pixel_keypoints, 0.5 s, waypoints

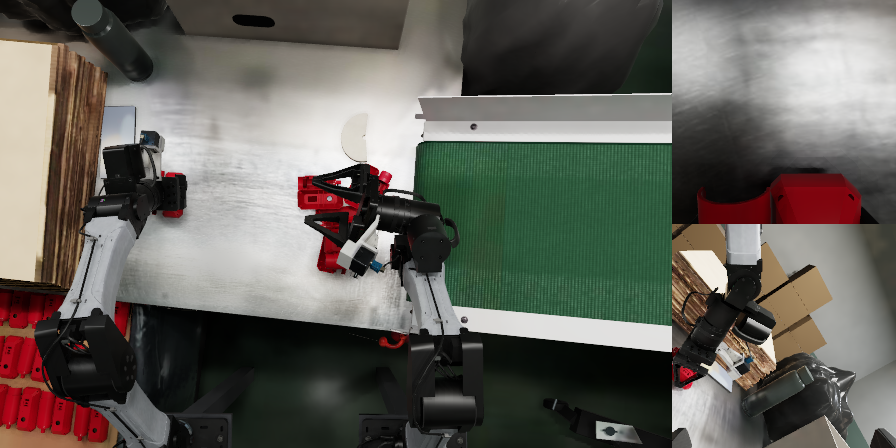R -31 -34 828, -98 -15 -9, 16 -61 -78, 94. L -346 -80 1080, 3 -25 97, 100 5 -2, 70. Camera 1083, -1 -12 -99

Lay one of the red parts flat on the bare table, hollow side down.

R554485500476501502485429498 L309463510347449511309446507
